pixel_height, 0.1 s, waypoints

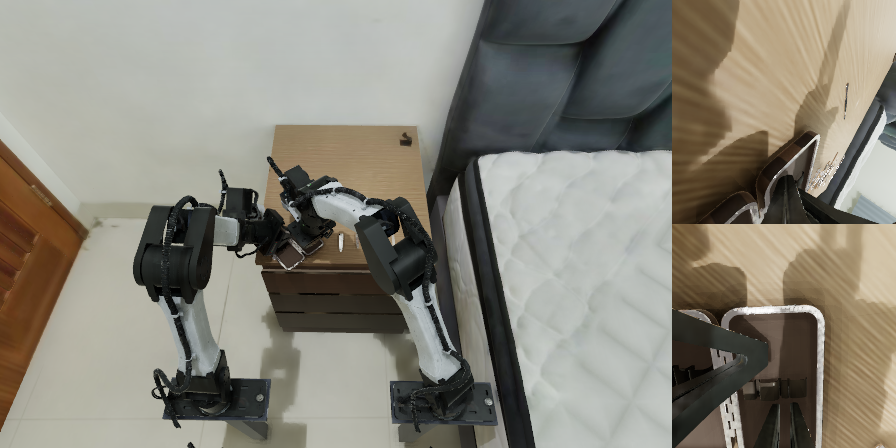R -74 876 541, -15 97 17, 78 1 63, 8. L -119 879 561, 64 65 41, 46 -75 48, 0. Camera 1374, 0 83 56, 100 0 0

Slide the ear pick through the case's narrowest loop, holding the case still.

R308232529498500500501 L292234494496502500500
